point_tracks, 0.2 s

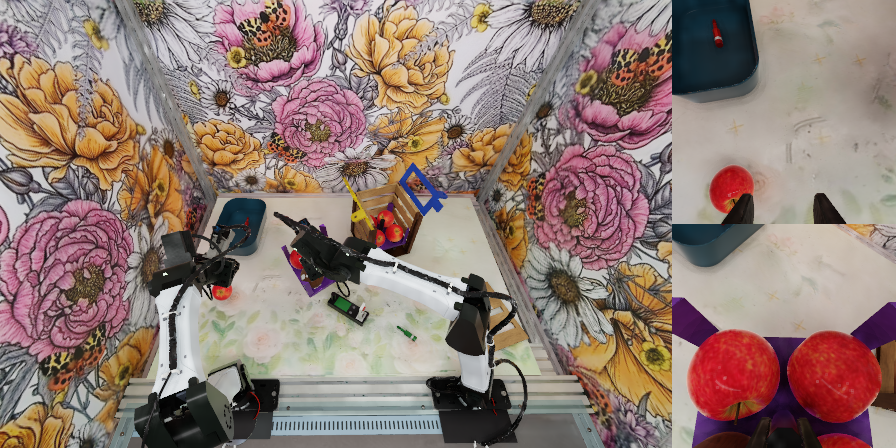R -56 90 792, -28 -1 96, 84 -48 24, 16. L -291 113 783, 17 -1 99, 97 20 -16, 36. Camera 879, 1 -64 -77
0: (326.4, 262.2, 0.676)
1: (310.3, 259.5, 0.788)
2: (321.4, 252.9, 0.796)
10: (202.9, 273.2, 0.664)
11: (239.5, 267.4, 0.778)
12: (221.1, 262.9, 0.787)

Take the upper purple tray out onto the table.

0: (320.0, 263.4, 0.725)
1: (310.6, 259.0, 0.841)
2: (319.1, 253.6, 0.845)
10: (202.8, 273.3, 0.665)
11: (239.6, 267.4, 0.778)
12: (221.0, 262.9, 0.787)
